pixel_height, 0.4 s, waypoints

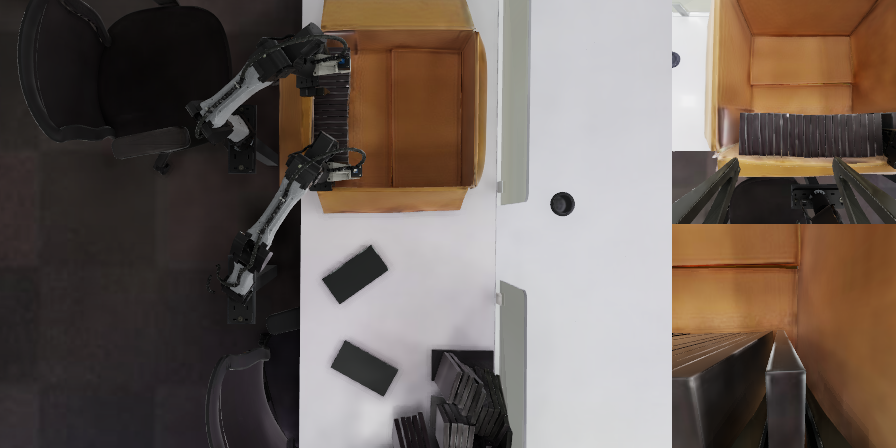R -77 1839 119, 31 95 -5, -1 -5 -100, 26. L -85 1675 370, 48 88 -1, -1 -1 -100, 93. Camera 1991, -4 100 -1, 100 4 0

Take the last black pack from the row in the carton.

R332175166504501497499 L326074316
